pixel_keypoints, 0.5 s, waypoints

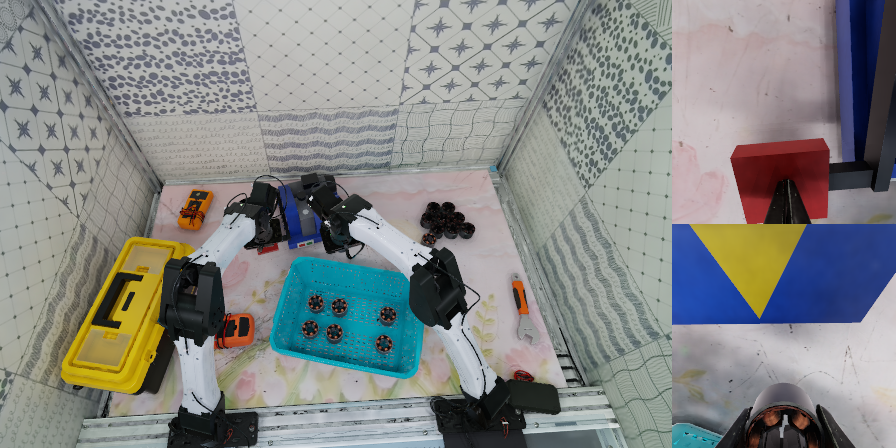R 14 52 1050, 0 28 96, 96 -28 8, 43. L -200 45 1084, -6 24 97, 98 -17 10, 2. Camera 995, -1 -56 -83

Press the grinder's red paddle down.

R544509464529530469548523468 L424503487432520487427521487
